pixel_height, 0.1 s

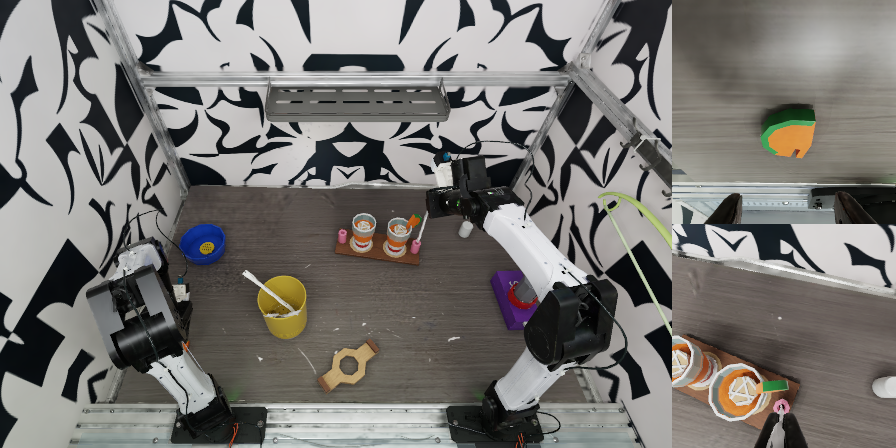R 255 645 615, -17 70 70, 97 1 23, 3. L -381 821 322, 1 92 -39, 100 0 3, 52. Camera 883, 1 77 64, 100 -1 0

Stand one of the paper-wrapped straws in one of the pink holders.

R433201237500499499497 L173339063500500500501
